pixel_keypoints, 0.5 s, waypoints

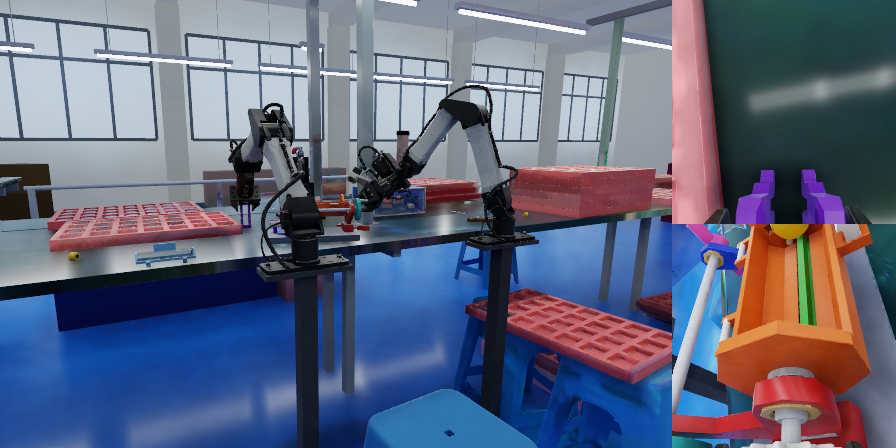R 63 -59 1358, -81 48 -33, -14 39 91, 51. L -327 -57 1514, -18 58 79, 97 -5 25, 50. Camera 288, 0 -98 -18

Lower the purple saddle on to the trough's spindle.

R548448500521465497517481503 L410443501421474502398475500
